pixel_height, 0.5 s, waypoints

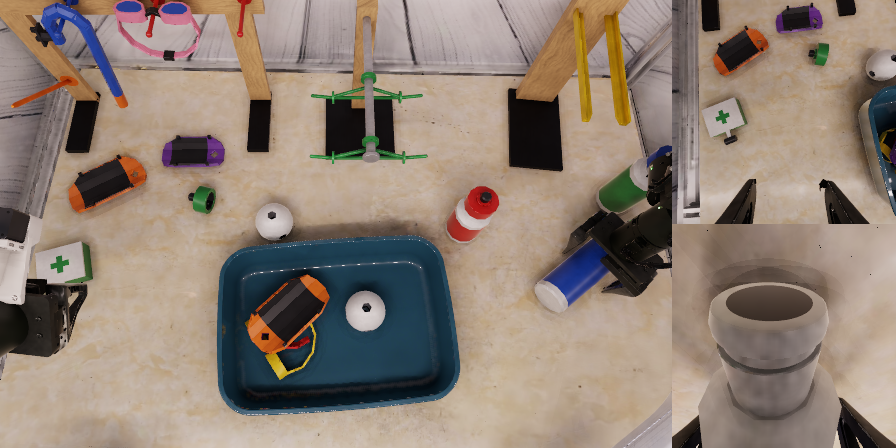R 422 730 184, -17 98 -14, 60 -1 -80, 81. L -330 529 105, 5 84 54, 99 0 -11, 51. Camera 754, 0 94 34, 100 0 0

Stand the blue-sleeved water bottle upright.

R587272026495501506501 L058291225500500500501
